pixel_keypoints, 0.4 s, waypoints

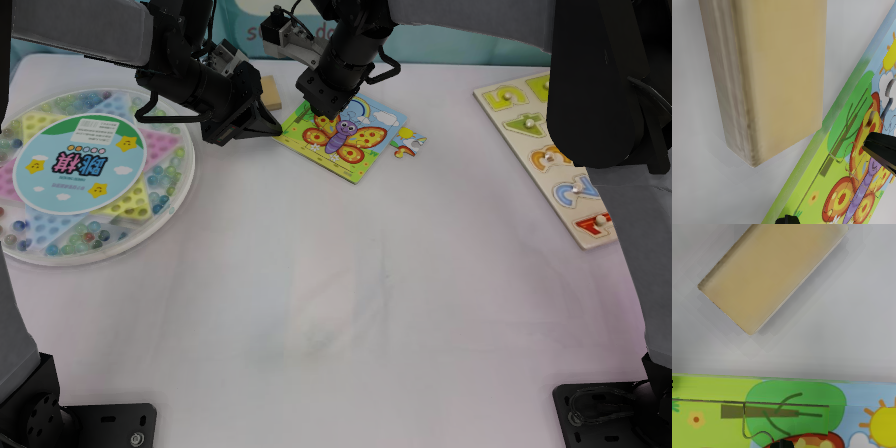R -26 -170 689, -33 30 90, 52 -73 44, 0. L -89 -138 676, 64 23 74, 73 -48 -48, 0. Camera 533, 3 -51 -86

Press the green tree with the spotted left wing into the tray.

R510258514479338512486326512 L367304502441354504432366503
